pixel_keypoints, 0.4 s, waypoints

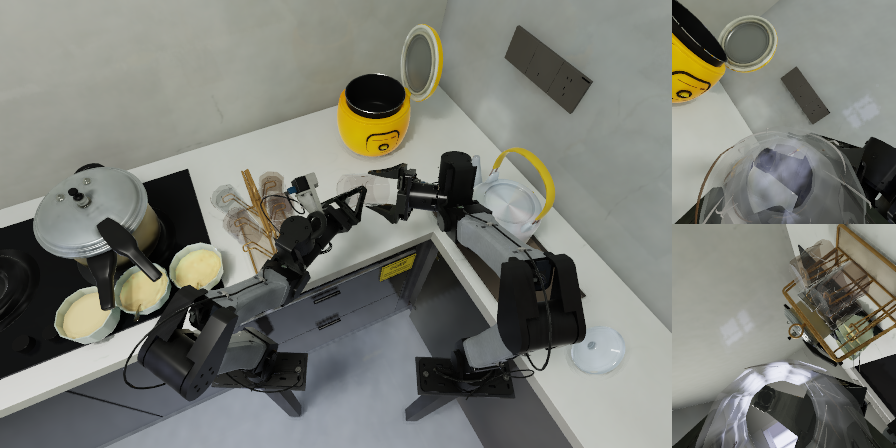R 81 -77 835, -94 -16 31, -3 93 37, 74. L 38 -65 814, 62 -71 33, 39 -9 -92, 74. Camera 900, -1 -54 -84

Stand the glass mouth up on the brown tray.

R590460500537427506534470494 L483515500524451514510460487
